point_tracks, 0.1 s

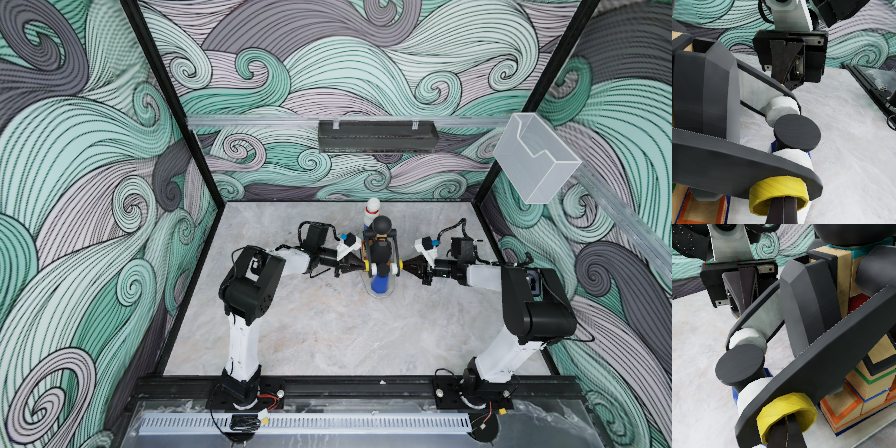R 218 133 886, -94 -3 34, 30 -57 77, 0. L 88 136 883, 96 23 14, -3 62 -78, 0. Camera 869, 0 -66 -75
0: (442.7, 268.2, 0.846)
1: (402.7, 267.1, 0.879)
2: (403.4, 262.9, 0.894)
10: (327.4, 258.1, 0.866)
11: (363.4, 268.3, 0.875)
12: (363.1, 263.7, 0.891)

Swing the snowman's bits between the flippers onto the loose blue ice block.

0: (444.0, 269.0, 0.842)
1: (403.8, 267.4, 0.874)
2: (404.5, 263.2, 0.889)
10: (325.5, 257.6, 0.864)
11: (361.7, 267.7, 0.871)
12: (361.6, 263.1, 0.887)
